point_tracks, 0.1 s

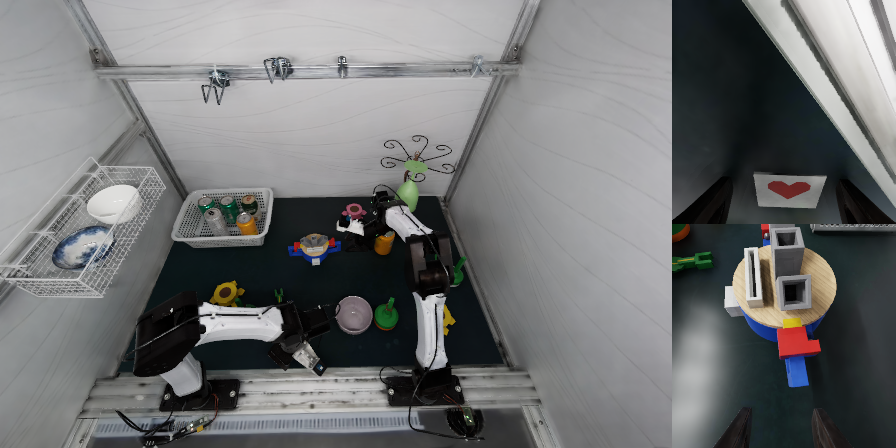R 43 71 969, -71 45 54, 2 -76 65, 41. L -130 374 821, -9 58 81, -62 61 -50, 73. Camera 882, 0 -65 -76
0: (375.0, 229.3, 0.904)
1: (348.3, 251.1, 0.949)
2: (348.2, 237.3, 0.989)
10: (291.0, 338.9, 0.724)
11: (281.6, 361.9, 0.798)
12: (303.2, 336.0, 0.845)

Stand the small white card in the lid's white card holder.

0: (375.0, 229.3, 0.904)
1: (348.3, 251.2, 0.949)
2: (348.2, 237.1, 0.989)
10: (291.0, 338.9, 0.724)
11: (281.5, 362.0, 0.798)
12: (303.3, 335.9, 0.845)
